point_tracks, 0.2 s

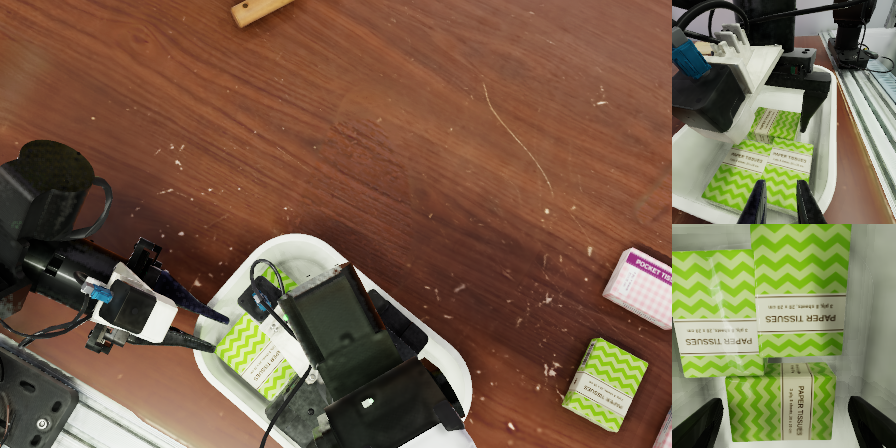R 0 132 724, -15 6 99, 65 -75 15, 89. L -116 96 690, 87 45 22, -43 89 -13, 20. Camera 774, 0 -21 -98
0: (359.8, 384.7, 0.605)
1: (297.7, 411.4, 0.716)
2: (373.5, 321.4, 0.732)
10: (79.2, 273.8, 0.664)
11: (195.9, 352.8, 0.688)
12: (216.1, 311.6, 0.693)

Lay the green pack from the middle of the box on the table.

0: (358.9, 386.9, 0.616)
1: (298.6, 416.1, 0.726)
2: (373.6, 327.0, 0.743)
10: (77.6, 277.4, 0.671)
11: (193.9, 352.6, 0.701)
12: (213.0, 311.4, 0.707)
